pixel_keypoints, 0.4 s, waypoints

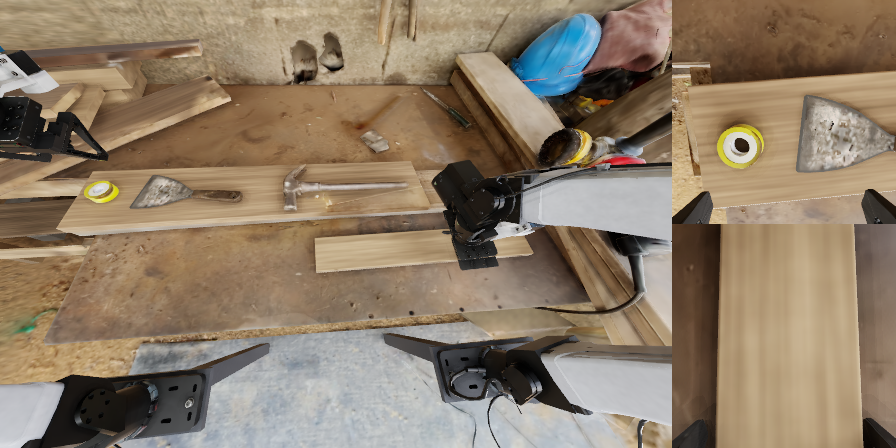R 313 43 473, 45 29 84, 9 93 -36, 93. L -459 -120 339, -4 19 98, 100 -3 5, 94. Camera 451, 4 -44 -90

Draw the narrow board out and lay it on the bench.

R637516493623505498643577470 L119312500273397500199398499
